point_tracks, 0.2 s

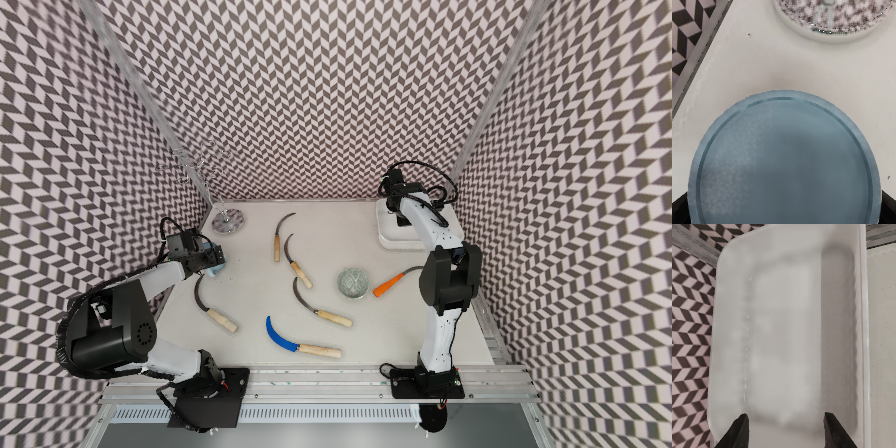R 276 -31 794, 54 17 82, 6 97 -23, 42. L -487 127 834, -22 2 98, 94 -26 21, 94. Camera 798, -1 -63 -78
0: (402.6, 207.9, 0.695)
1: (411.0, 207.3, 0.801)
2: (413.3, 223.6, 0.787)
10: (195.1, 262.2, 0.717)
11: (223.9, 253.1, 0.846)
12: (192.0, 261.8, 0.822)

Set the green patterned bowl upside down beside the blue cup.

0: (407.0, 218.9, 0.730)
1: (420.0, 222.5, 0.825)
2: (422.6, 238.0, 0.798)
10: (194.3, 261.6, 0.707)
11: (224.2, 251.4, 0.835)
12: (192.0, 259.8, 0.814)
